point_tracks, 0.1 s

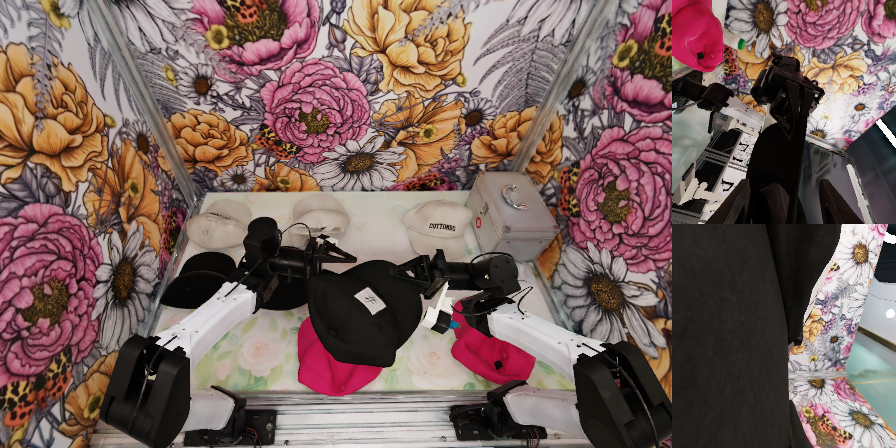R 117 98 644, -99 -6 -14, 15 -61 -78, 5. L 27 94 666, 99 13 -11, 7 -90 -44, 50. Camera 866, -1 -65 -76
0: (451.4, 275.8, 0.661)
1: (392.9, 276.3, 0.654)
2: (396.6, 270.1, 0.634)
10: (292.3, 262.0, 0.678)
11: (350.6, 255.4, 0.650)
12: (347.7, 284.0, 0.681)

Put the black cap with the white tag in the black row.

0: (451.4, 275.8, 0.661)
1: (393.2, 275.7, 0.652)
2: (396.2, 270.8, 0.637)
10: (297.0, 258.6, 0.674)
11: (355.8, 251.4, 0.645)
12: (353.1, 279.9, 0.677)
